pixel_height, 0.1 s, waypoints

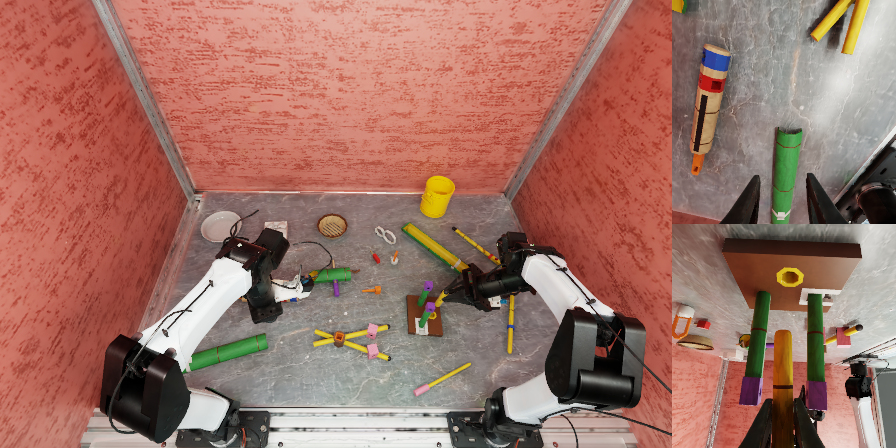R 283 749 385, -72 69 10, -8 6 -100, 13. L -152 746 336, 2 100 2, 38 1 -93, 33. Camera 883, 1 77 63, 100 -1 0

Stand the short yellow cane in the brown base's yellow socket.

R442301100495500497487 L269313137500502500501
